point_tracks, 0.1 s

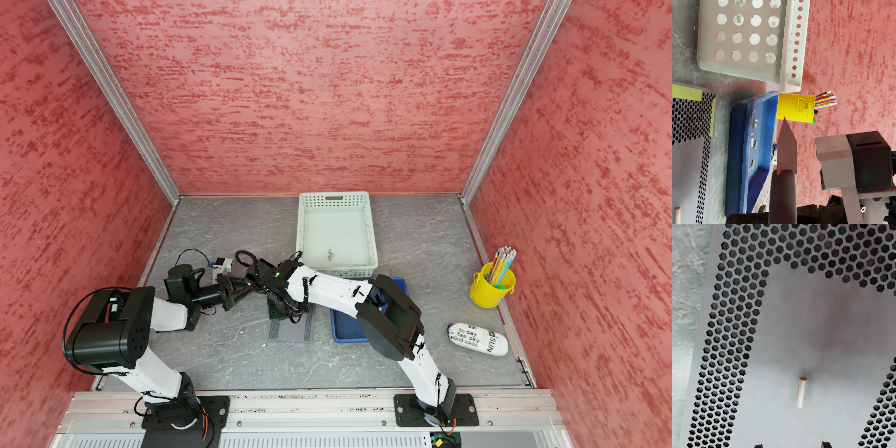R -132 247 874, -8 50 86, 97 -14 18, 24. L -235 174 877, 92 -19 34, 12 -69 -71, 10. Camera 888, 0 -64 -77
0: (287.0, 299.0, 0.770)
1: (281.5, 313.0, 0.870)
2: (297.0, 310.0, 0.877)
10: (208.4, 296.5, 0.836)
11: (252.9, 282.3, 0.866)
12: (253.6, 288.0, 0.887)

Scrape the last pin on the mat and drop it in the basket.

0: (286.6, 302.6, 0.785)
1: (282.8, 315.1, 0.887)
2: (298.1, 312.7, 0.892)
10: (208.4, 296.5, 0.836)
11: (253.0, 283.2, 0.870)
12: (253.5, 287.1, 0.884)
